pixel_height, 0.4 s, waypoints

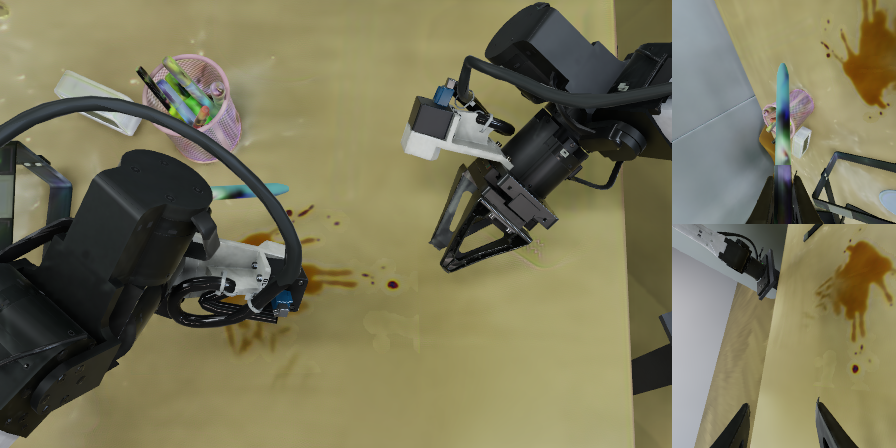R 42 747 185, -70 39 -60, -11 77 63, 45. L -174 637 201, 7 78 63, -35 61 -71, 12. Camera 873, -8 96 27, 100 8 0

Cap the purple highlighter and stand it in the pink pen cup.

R448248127501500501501 L108090241495505572488
